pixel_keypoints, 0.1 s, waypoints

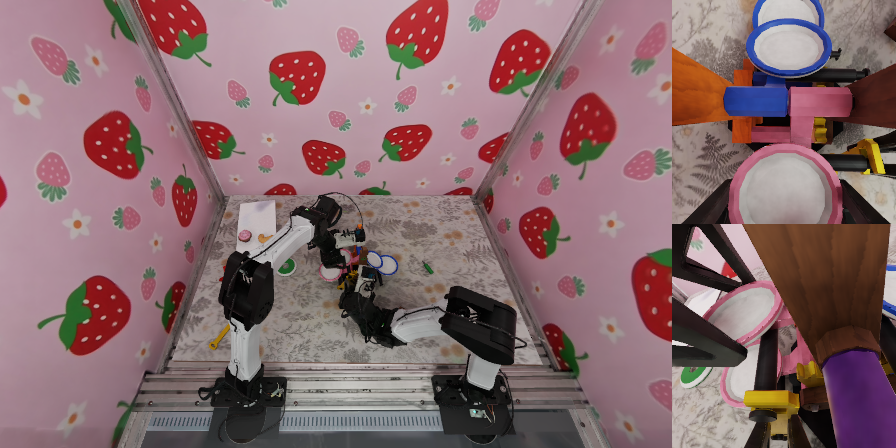R 42 191 882, -27 -45 85, 91 18 38, 13. L 17 109 892, 45 53 72, 12 76 -64, 69. Camera 886, -1 -63 -78

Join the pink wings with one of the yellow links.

R523626495508587502514587494 L488523500506559515505540486
